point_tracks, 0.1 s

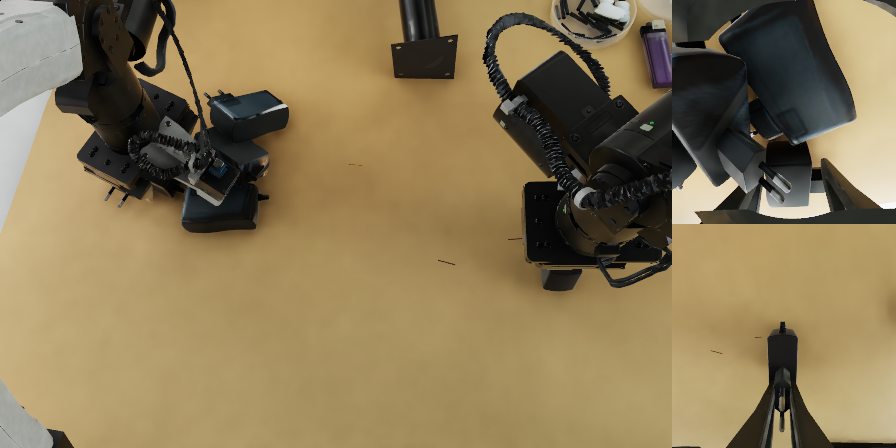R 209 16 656, 10 21 97, 100 -1 -10, 14. L -188 -57 778, 8 39 92, -49 82 -30, 57. Camera 701, -10 -38 -92
0: (602.7, 211.4, 0.539)
1: (548.6, 242.4, 0.657)
2: (587.4, 242.2, 0.654)
10: (120.4, 111.1, 0.668)
11: (139.5, 199.5, 0.767)
12: (179.8, 142.3, 0.790)

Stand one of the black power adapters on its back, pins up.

0: (598.1, 213.9, 0.545)
1: (555.8, 247.2, 0.662)
2: (578.5, 246.8, 0.660)
10: (124.6, 112.8, 0.675)
11: (142.6, 200.8, 0.774)
12: (182.1, 144.2, 0.797)
